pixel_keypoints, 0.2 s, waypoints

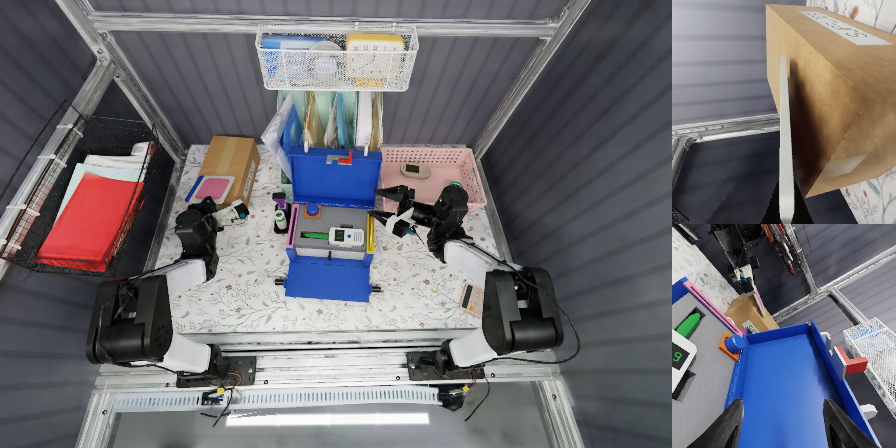R 103 -56 731, -95 -26 14, 16 -83 -53, 57. L -380 -71 833, -24 -72 65, 4 66 75, 5. Camera 850, 1 -46 -89

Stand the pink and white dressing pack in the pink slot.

R584486500536489503542447497 L371510500374468497373463505
